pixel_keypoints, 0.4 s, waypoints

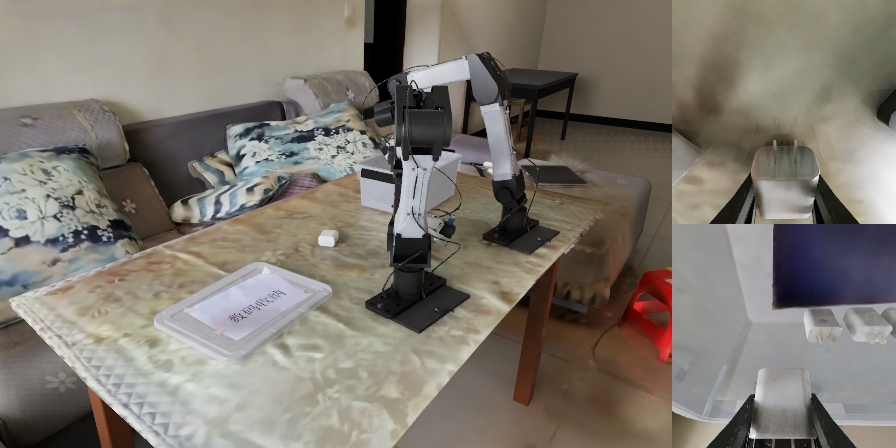R 247 -158 1451, 26 95 19, 59 -31 75, 41. L 158 71 1198, -1 92 38, -25 37 -89, 41. Camera 553, 0 -92 -39

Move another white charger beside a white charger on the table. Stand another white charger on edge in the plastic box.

R573368507580432508588425501 L570474500565552504568537496
